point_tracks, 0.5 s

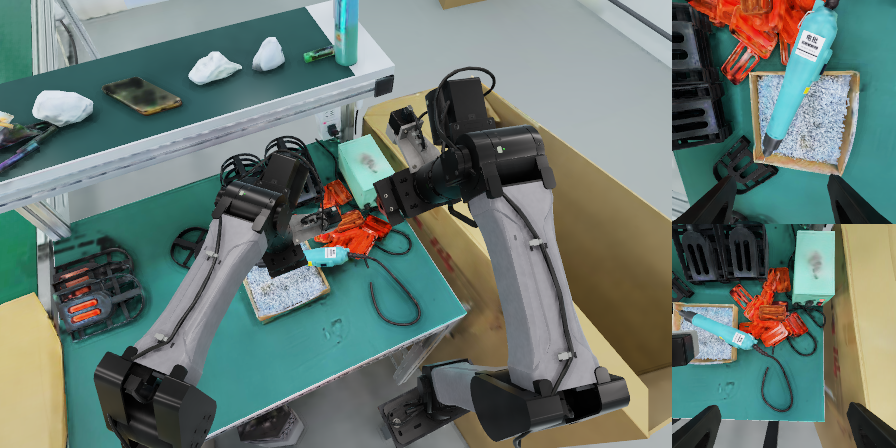R 115 -49 629, -21 8 97, 90 -37 22, 92. L -100 44 737, 0 25 97, 40 89 -23, 68. Camera 818, -1 -52 -85
0: (443.5, 179.6, 0.512)
1: (376.9, 206.0, 0.616)
2: (437.1, 181.5, 0.641)
10: (272.9, 232.8, 0.621)
11: (291.3, 268.9, 0.727)
12: (274.1, 226.4, 0.747)

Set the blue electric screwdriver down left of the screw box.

10: (303.6, 232.4, 0.700)
11: (307.7, 270.3, 0.800)
12: (308.5, 229.1, 0.828)
